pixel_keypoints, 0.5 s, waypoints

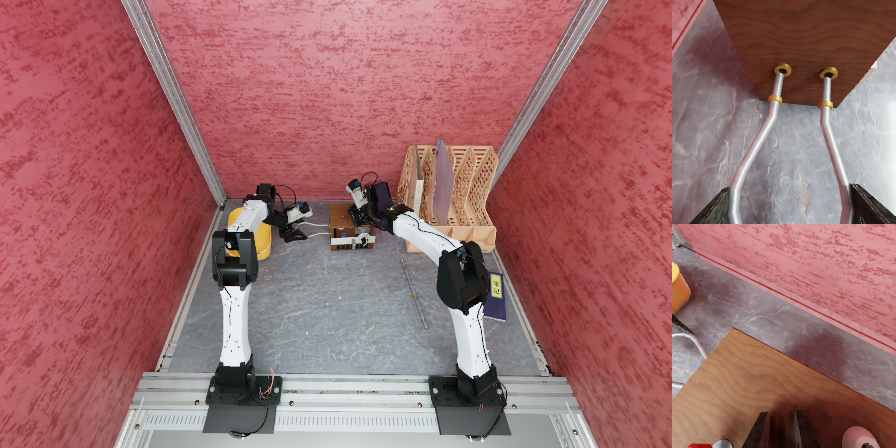R 59 -47 976, -46 -10 88, 82 -44 37, 17. L -126 20 1026, 68 32 66, 22 77 -60, 77. Camera 891, 1 -63 -77

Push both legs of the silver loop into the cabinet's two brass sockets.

R535486507514486509519481505 L443493499470517511467500488
